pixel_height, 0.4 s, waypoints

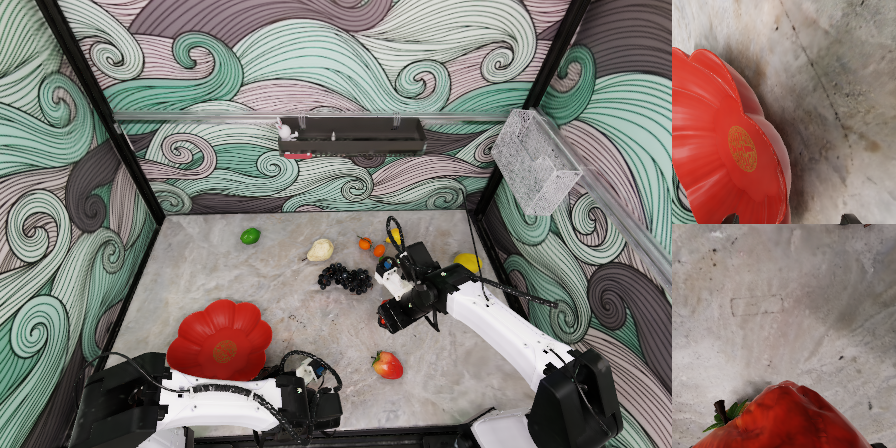R 154 740 395, -27 94 22, 82 10 56, 74. L -132 796 264, -31 72 62, 42 69 -59, 46. Camera 886, 2 73 68, 100 -2 0

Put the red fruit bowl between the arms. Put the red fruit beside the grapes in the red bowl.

R394315146500500500459 L262374042501457492501
